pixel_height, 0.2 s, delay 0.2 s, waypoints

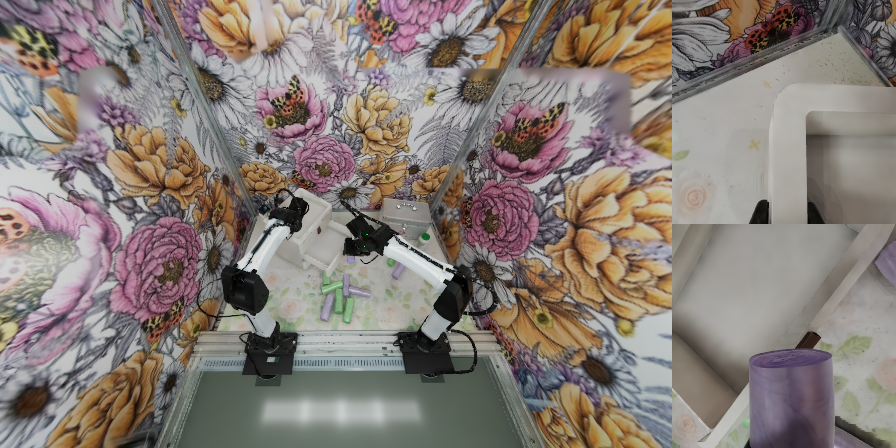R 61 689 441, -34 86 37, 94 31 13, 24. L -256 640 515, -59 68 43, 50 -11 86, 17. Camera 901, 1 76 65, 100 -1 0

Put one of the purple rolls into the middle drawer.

R327240219486560530486 L276229261501500500486
